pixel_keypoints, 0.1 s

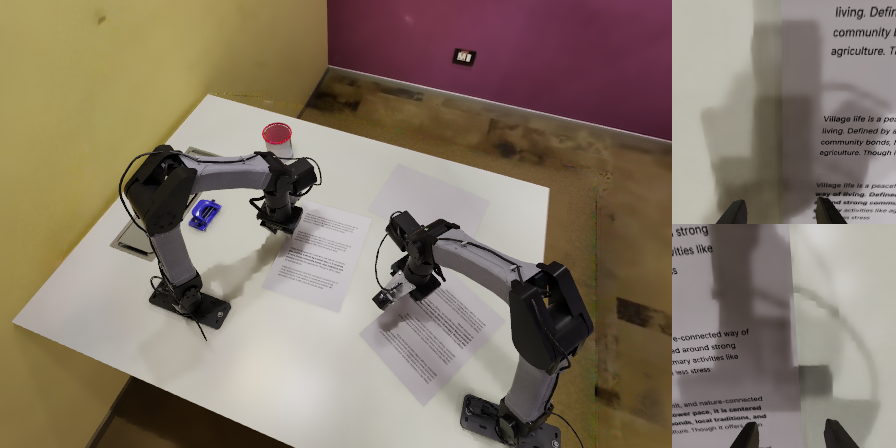R 178 161 936, -2 54 84, -59 -68 42, 40. L -142 20 1027, -2 55 83, 95 28 -16, 41. Camera 916, 1 -55 -84

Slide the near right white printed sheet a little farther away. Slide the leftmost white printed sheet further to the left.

R578566503578611503562588500 L443471500457514501439506500
